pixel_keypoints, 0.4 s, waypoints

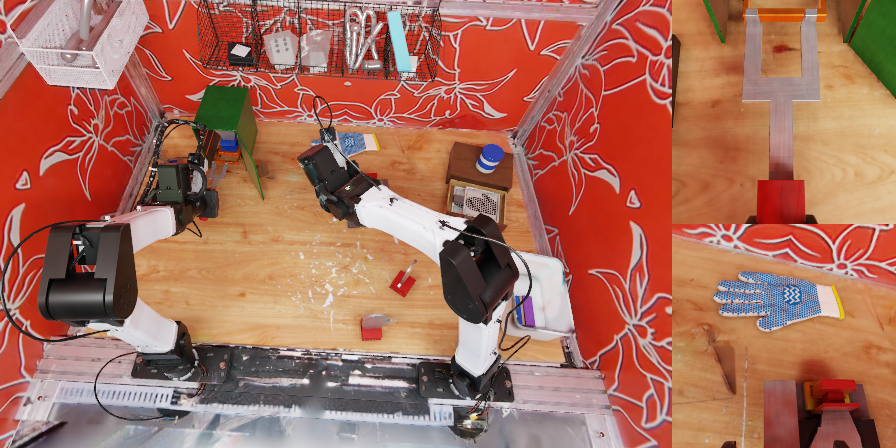R 7 -129 857, 6 -44 90, 98 -14 -13, 43. L -329 -68 940, 3 -23 97, 100 7 -1, 20. Camera 857, 2 -50 -86

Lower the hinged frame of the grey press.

R500447505491425504513418506 L354473500377462500370460500
